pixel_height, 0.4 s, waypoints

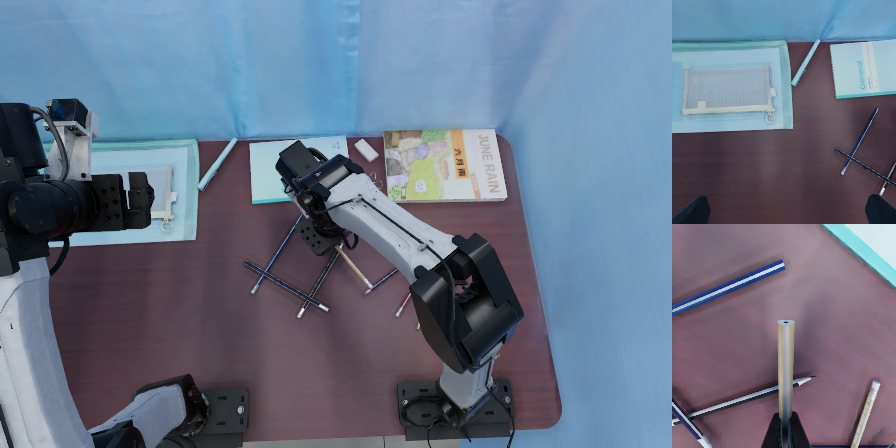R -4 798 278, -1 100 5, 77 -3 64, 6. L -289 553 248, 0 87 50, 100 -1 3, 95. Camera 867, 1 93 36, 100 -1 0

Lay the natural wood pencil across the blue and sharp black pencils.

R300230045495459498494 L112196314
